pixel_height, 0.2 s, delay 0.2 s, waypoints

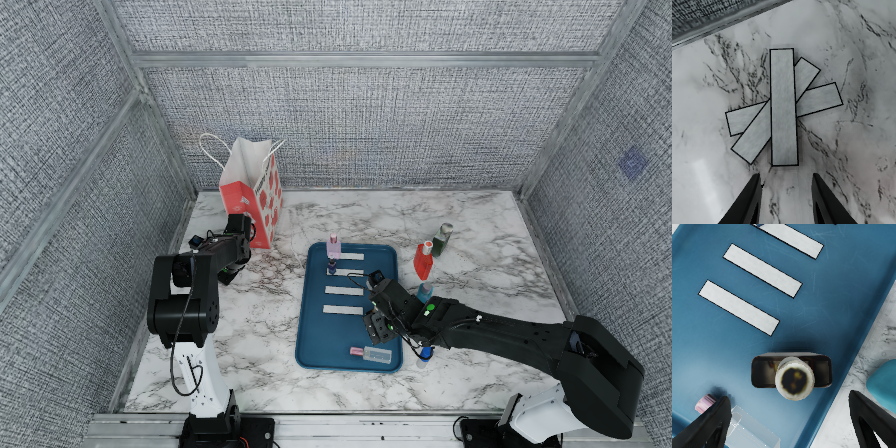R 106 812 363, -23 86 46, 89 0 45, 84. L -337 860 525, -51 83 24, 42 0 91, 37. Camera 896, -1 78 63, 100 1 0

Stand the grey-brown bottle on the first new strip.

R383317085500500500501 L219270040502498502499
